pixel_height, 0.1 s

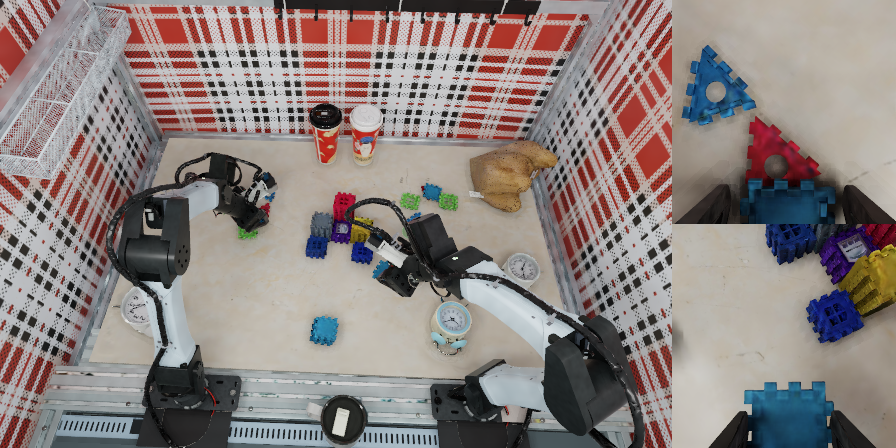R 115 834 417, -48 81 34, 55 -3 84, 49. L -211 926 635, 36 86 35, 63 5 -77, 65. Camera 942, 0 84 55, 100 0 0

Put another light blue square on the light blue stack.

R373297094495474498488 L258214016500500500501
